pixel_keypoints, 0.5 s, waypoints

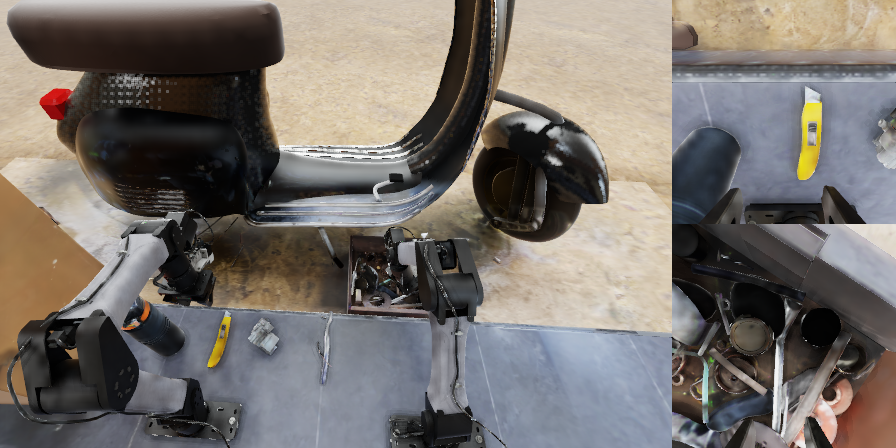R 230 198 983, 31 49 82, 50 65 -58, 32. L -335 188 739, 1 68 73, 100 4 -4, 52. Camera 974, 0 -65 -76

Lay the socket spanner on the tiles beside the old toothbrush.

R562588573563594567573615563 L345573500379616500349613500
